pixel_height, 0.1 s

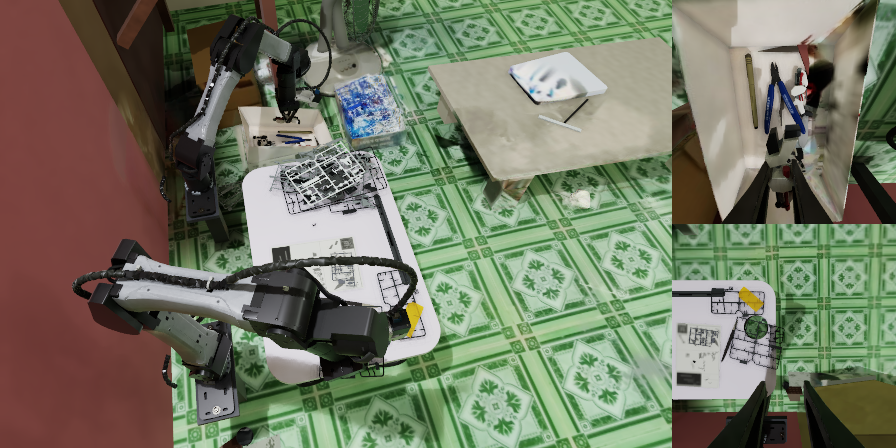R 36 729 207, 39 92 9, 23 -1 -97, 39. L -163 1062 1096, -7 100 -6, 27 -4 -96, 22. Camera 1223, 0 85 53, 100 0 0

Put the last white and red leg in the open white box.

R356352494500500500501 L287122126504497503495
